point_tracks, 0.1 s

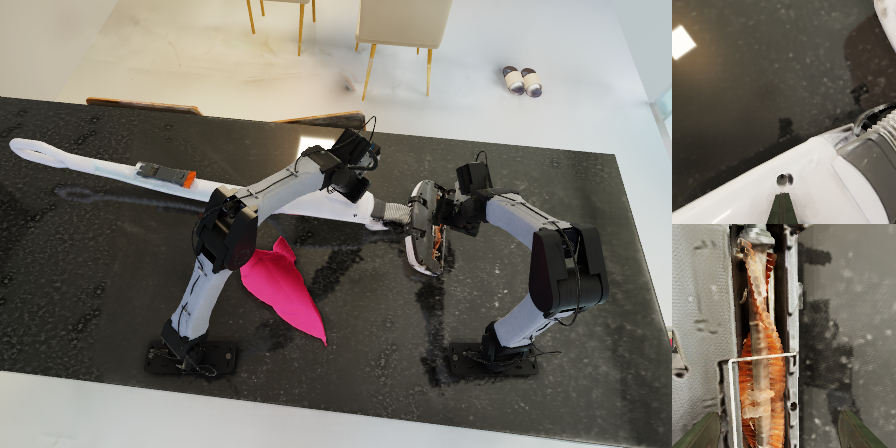R 293 -5 1075, -14 17 98, 96 27 9, 70. L 53 -94 1064, 32 11 94, 73 60 -32, 0. Camera 989, 1 -50 -87
0: (467.4, 213.3, 0.957)
1: (430.9, 217.4, 1.070)
2: (462.5, 226.6, 1.079)
10: (342.0, 178.2, 0.951)
11: (359.0, 190.3, 1.061)
12: (353.3, 185.9, 1.067)

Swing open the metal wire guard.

0: (467.2, 217.8, 0.966)
1: (431.4, 222.5, 1.079)
2: (462.9, 231.8, 1.086)
10: (341.5, 185.5, 0.969)
11: (356.6, 199.8, 1.078)
12: (351.1, 195.4, 1.085)
